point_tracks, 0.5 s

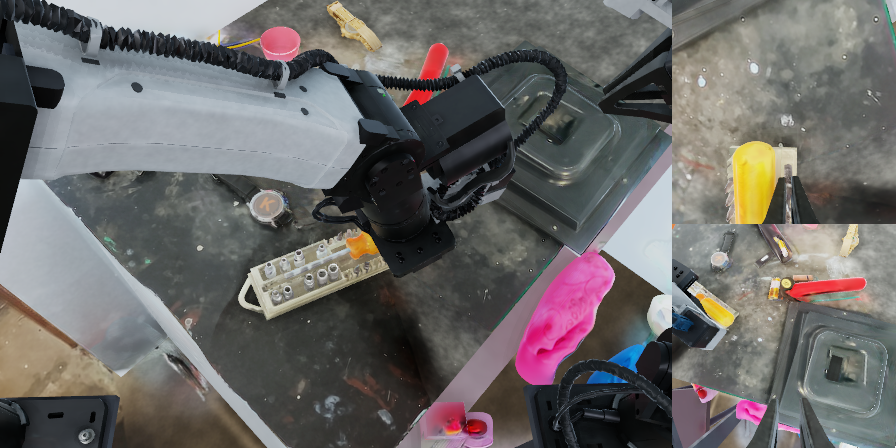R 260 -119 500, -57 11 81, 48 -76 44, 15. L 81 19 588, 25 32 92, 42 82 -40, 5. Camera 569, 2 -50 -87
0: (775.5, 46.7, 0.403)
1: (611.2, 108.6, 0.492)
2: (620.7, 84.0, 0.508)
10: (394.3, 202.5, 0.478)
11: (415.9, 250.8, 0.583)
12: (405.2, 232.3, 0.593)

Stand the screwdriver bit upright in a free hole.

0: (775.6, 46.7, 0.403)
1: (611.3, 108.5, 0.492)
2: (620.7, 84.2, 0.508)
10: (392.6, 203.1, 0.478)
11: (413.0, 250.0, 0.584)
12: (404.3, 234.8, 0.592)
